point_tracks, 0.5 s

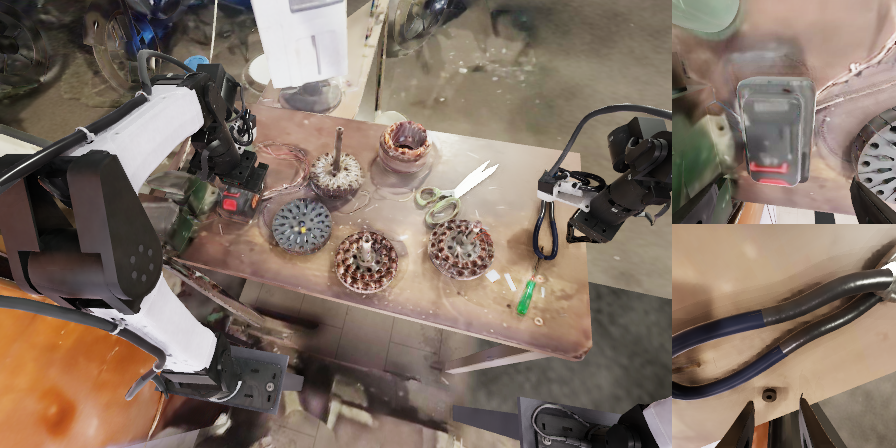R 472 15 653, 7 43 90, 69 -67 26, 30. L -203 -81 671, -4 36 93, 96 27 -7, 92. Camera 647, -6 -45 -89
0: (619.1, 202.1, 0.545)
1: (570.0, 240.4, 0.647)
2: (582.6, 223.3, 0.660)
10: (217.8, 150.1, 0.559)
11: (261.6, 191.0, 0.668)
12: (209.5, 176.6, 0.675)

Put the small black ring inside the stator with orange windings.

0: (609.7, 212.7, 0.563)
1: (563.4, 250.2, 0.663)
2: (575.8, 233.1, 0.678)
10: (217.7, 150.1, 0.559)
11: (261.6, 191.0, 0.667)
12: (209.5, 176.6, 0.675)
